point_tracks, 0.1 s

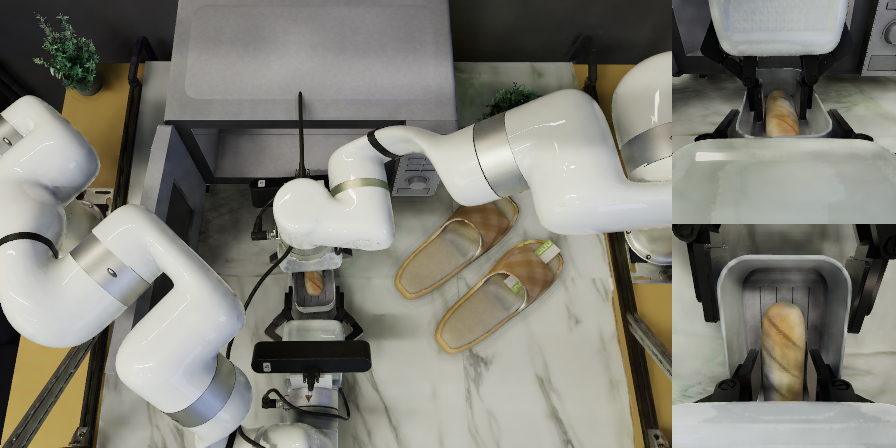R -41 74 969, 1 33 94, -100 8 -2, 37. L -37 116 950, 0 -88 48, 100 -1 0, 73. Camera 972, 0 -33 -94
0: (309.1, 245.9, 0.856)
1: (328.9, 264.8, 0.970)
2: (296.4, 267.5, 0.968)
10: (313.5, 360.5, 0.892)
11: (341.5, 291.1, 0.950)
12: (287.5, 291.4, 0.950)

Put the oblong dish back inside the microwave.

0: (308.5, 245.5, 0.854)
1: (331.3, 264.2, 0.968)
2: (292.9, 267.5, 0.966)
10: (313.4, 360.6, 0.892)
11: (334.5, 291.2, 0.950)
12: (294.3, 291.4, 0.950)
